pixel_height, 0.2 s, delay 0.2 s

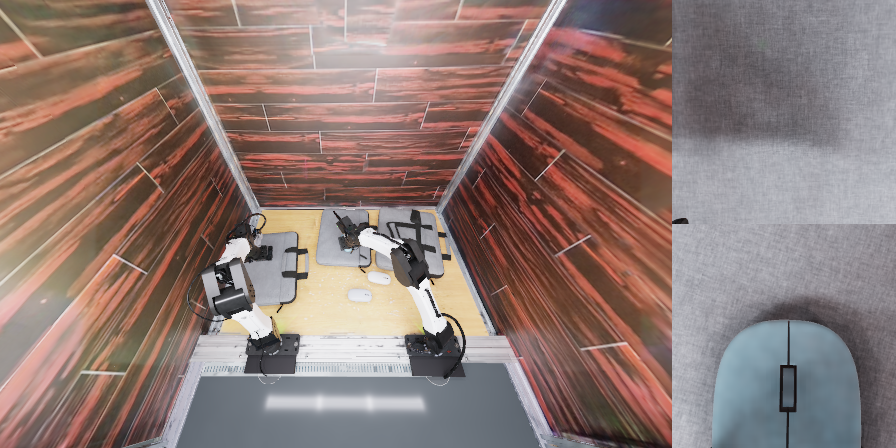R 49 860 567, -11 90 42, 97 0 26, 57. L -368 818 466, -2 95 30, 100 0 9, 89. Camera 907, -1 78 63, 100 1 0

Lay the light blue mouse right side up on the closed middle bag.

R347244045499499500523 L261257089500500500501
